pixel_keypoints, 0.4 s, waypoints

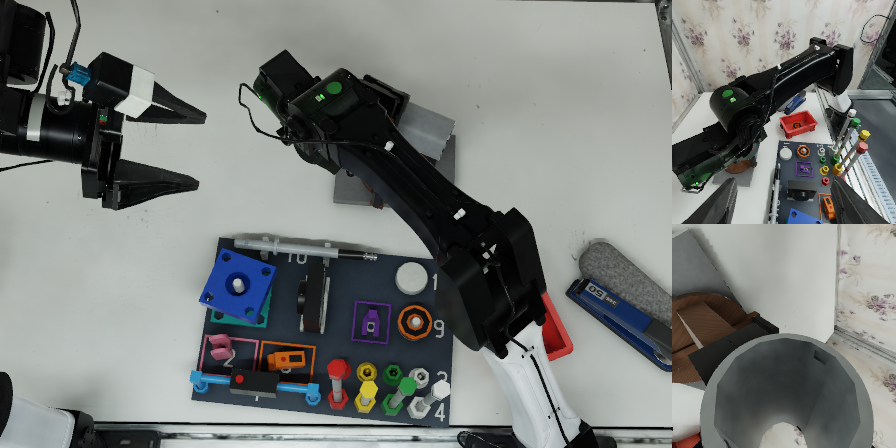R 77 -141 940, 53 -24 82, 30 -84 -45, 57. L -139 -71 663, 96 12 27, -2 93 -37, 64. Camera 990, 1 -34 -94

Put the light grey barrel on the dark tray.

R513344463555346458564309477 L220358500349452498358328501
